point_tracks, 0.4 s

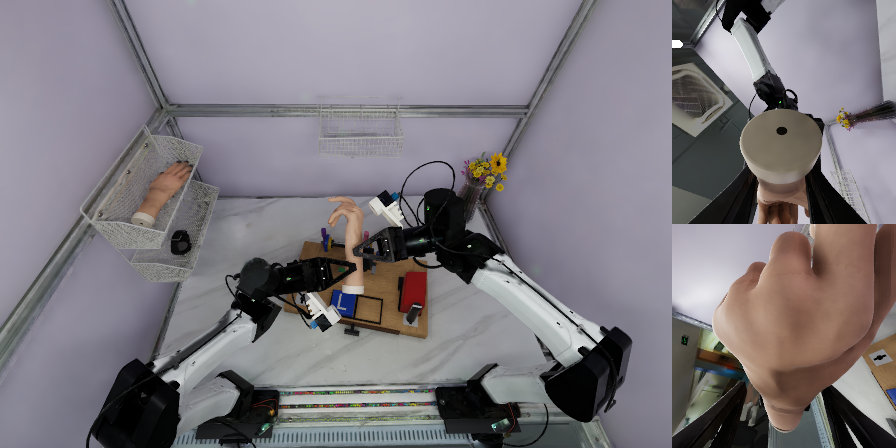R 49 58 616, -98 18 3, 6 13 99, 75. L 30 92 615, 98 -20 -10, 13 13 98, 46. Camera 883, 1 -63 -77
0: (416.0, 241.2, 0.612)
1: (359.7, 250.7, 0.569)
2: (358.8, 252.4, 0.663)
10: (295.3, 278.3, 0.626)
11: (351.7, 267.7, 0.647)
12: (349.3, 268.3, 0.582)

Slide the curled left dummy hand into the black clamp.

0: (413.2, 240.4, 0.617)
1: (357.2, 249.1, 0.574)
2: (356.4, 251.3, 0.667)
10: (295.3, 278.3, 0.626)
11: (350.9, 267.9, 0.624)
12: (350.2, 268.1, 0.605)
